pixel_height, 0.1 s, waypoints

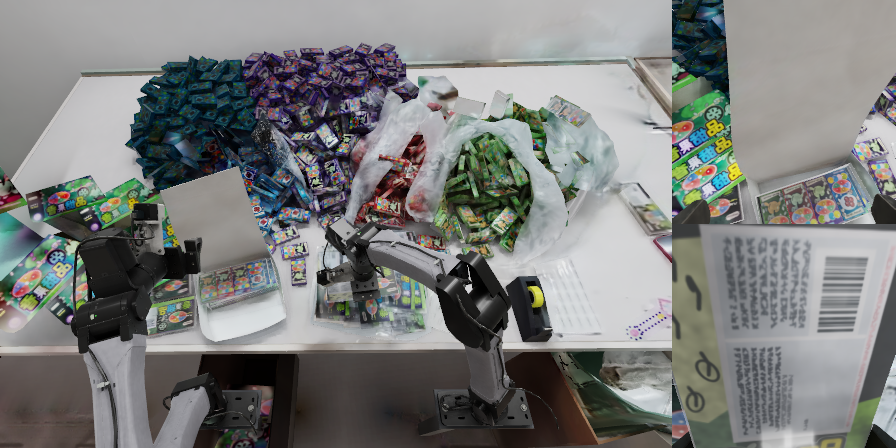R 48 866 392, 3 99 10, -12 -10 99, 88. L -346 611 369, 2 54 84, 100 0 -2, 92. Camera 917, -2 83 56, 100 3 0

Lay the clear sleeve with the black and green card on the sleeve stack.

R361282041502502500497 L175242306
